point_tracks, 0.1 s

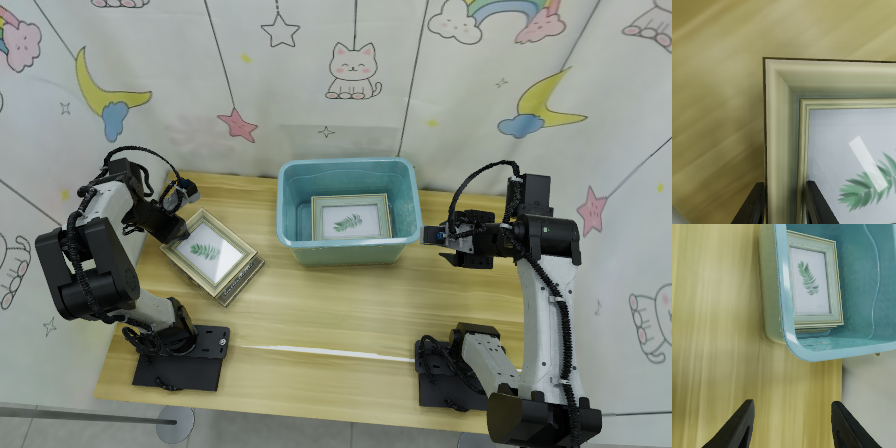R 212 30 786, -48 3 88, 6 -100 7, 52. L -376 19 984, 25 31 92, 78 50 -38, 27. Camera 955, 1 -46 -89
0: (496.8, 240.0, 0.681)
1: (444.7, 258.3, 0.784)
2: (446.3, 221.0, 0.789)
10: (147.7, 215.8, 0.874)
11: (187.5, 236.7, 0.975)
12: (175.3, 227.1, 0.993)

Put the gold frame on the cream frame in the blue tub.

0: (496.7, 239.9, 0.681)
1: (444.7, 258.2, 0.784)
2: (446.3, 221.2, 0.789)
10: (134.3, 205.5, 0.809)
11: (175.1, 224.3, 0.917)
12: (169.2, 220.4, 0.924)
